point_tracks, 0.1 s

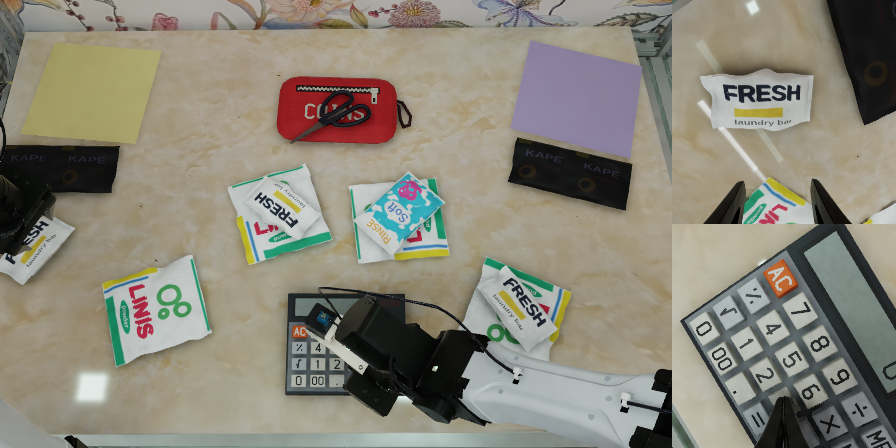R 30 190 831, -37 17 91, 52 -77 35, 0. L -415 7 844, -2 33 94, 46 -84 30, 44. Camera 864, -1 -42 -91
0: (399.1, 368.2, 0.721)
1: (354.3, 370.6, 0.827)
2: (361.9, 357.9, 0.834)
10: (-10.7, 197.0, 0.731)
11: (48.1, 209.8, 0.854)
12: (19.9, 249.1, 0.835)

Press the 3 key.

0: (400.9, 364.2, 0.702)
1: (349.6, 363.2, 0.806)
2: (357.4, 350.3, 0.813)
10: (-10.8, 197.0, 0.731)
11: (47.8, 210.2, 0.854)
12: (20.2, 248.7, 0.835)
